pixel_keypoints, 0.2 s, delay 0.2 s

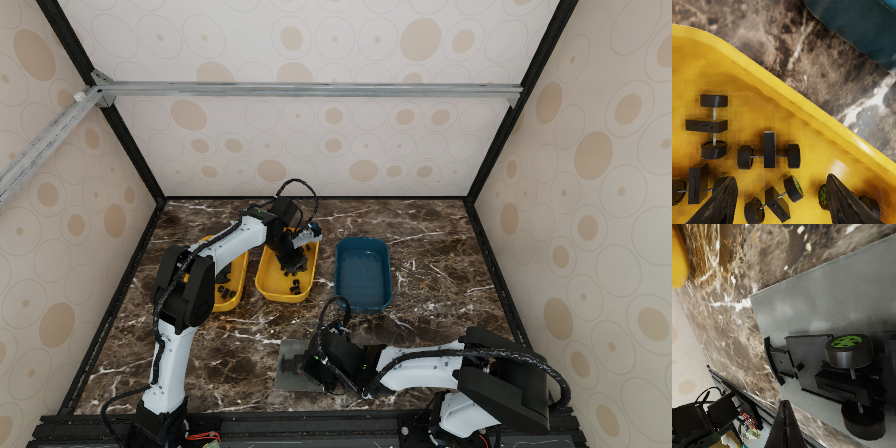R -87 348 783, -69 30 65, 65 67 37, 0. L -115 111 976, 31 49 82, 52 64 -57, 63. Camera 866, 2 -65 -76

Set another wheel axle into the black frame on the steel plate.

R499713501461712495466718496 L445524498469565499455533502
